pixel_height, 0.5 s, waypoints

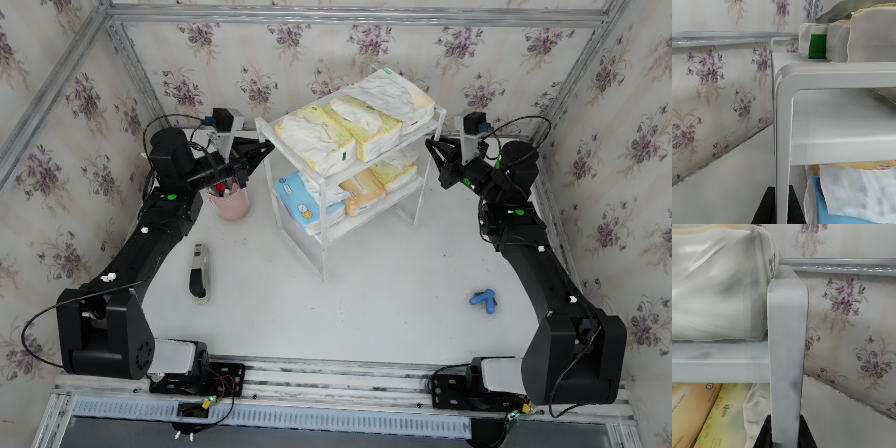R 195 590 559, -60 7 80, 80 5 59, 12. L -139 587 549, 84 6 55, 55 -6 -83, 5. Camera 917, 0 85 53, 100 0 0

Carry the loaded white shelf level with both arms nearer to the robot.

R430152320514500500488 L264160314510503498495
